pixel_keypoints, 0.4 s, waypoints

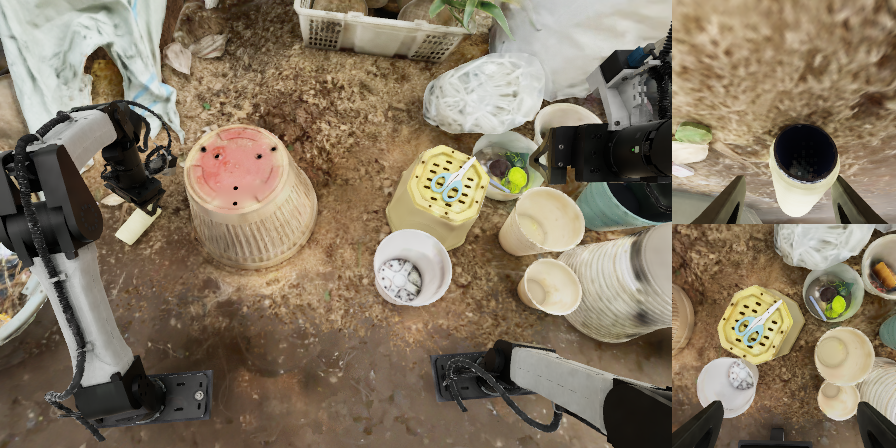R 323 -90 480, -7 -11 99, 100 -4 6, 94. L -456 -44 815, -21 58 78, 86 49 -14, 60. Camera 801, 4 -37 -93

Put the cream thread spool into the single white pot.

L297421510315481511303470503
